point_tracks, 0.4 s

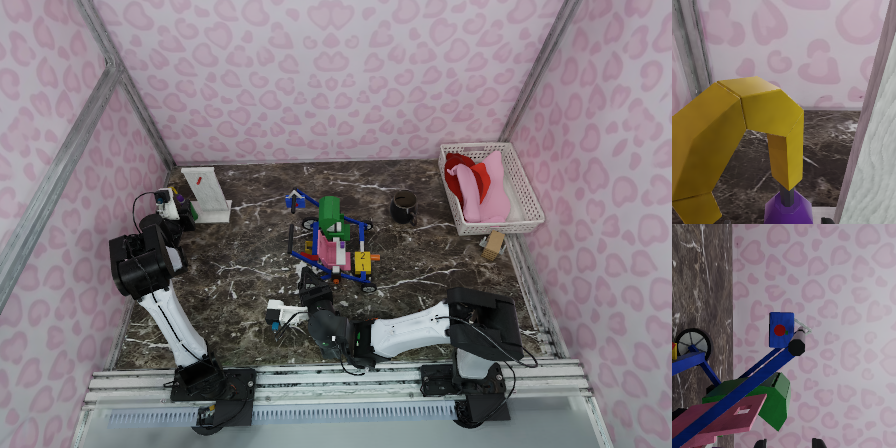R -68 118 851, -36 -73 59, -3 -62 -79, 21. L -470 -62 1109, -7 -73 68, 100 -8 1, 38. Camera 986, 0 -55 -83
0: (324.1, 320.5, 0.780)
1: (307.5, 279.2, 0.867)
2: (305.8, 270.3, 0.835)
10: (171.3, 233.3, 1.028)
11: (190.2, 202.8, 1.110)
12: (171.0, 204.3, 1.109)

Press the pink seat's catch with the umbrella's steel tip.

0: (324.1, 320.5, 0.781)
1: (307.4, 279.2, 0.867)
2: (305.7, 270.4, 0.835)
10: (171.9, 233.5, 1.024)
11: (190.7, 203.0, 1.107)
12: (171.6, 204.8, 1.106)
